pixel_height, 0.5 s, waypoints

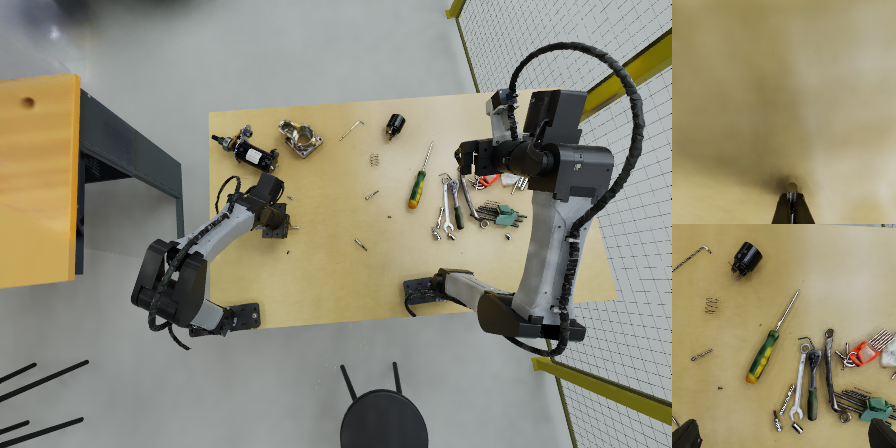R 303 592 266, -6 87 48, 99 0 14, 93. L -146 901 162, 30 95 -4, 6 2 100, 4. Camera 915, 0 98 19, 100 0 0

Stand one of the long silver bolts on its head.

R481152323 L293221054519545555496
